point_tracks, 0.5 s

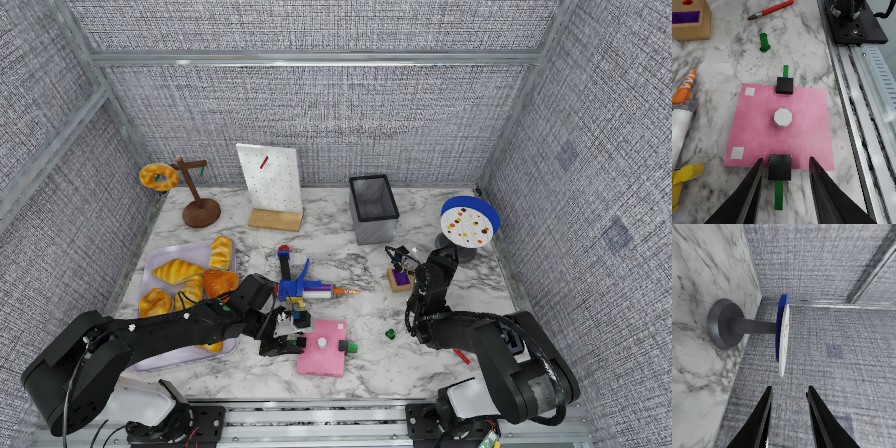R 286 72 852, 55 -59 59, 1 -70 -71, 35. L -88 285 818, 71 48 52, -2 75 -66, 44. Camera 878, 0 -63 -78
0: (431.0, 285.9, 0.782)
1: (446.9, 259.5, 0.872)
2: (452.3, 245.4, 0.832)
10: (258.7, 325.5, 0.756)
11: (298.4, 354.7, 0.797)
12: (300.8, 328.8, 0.839)

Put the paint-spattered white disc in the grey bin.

0: (430.0, 287.5, 0.795)
1: (446.2, 259.8, 0.882)
2: (452.3, 246.9, 0.840)
10: (261.6, 321.4, 0.750)
11: (303.3, 350.6, 0.787)
12: (306.7, 324.2, 0.827)
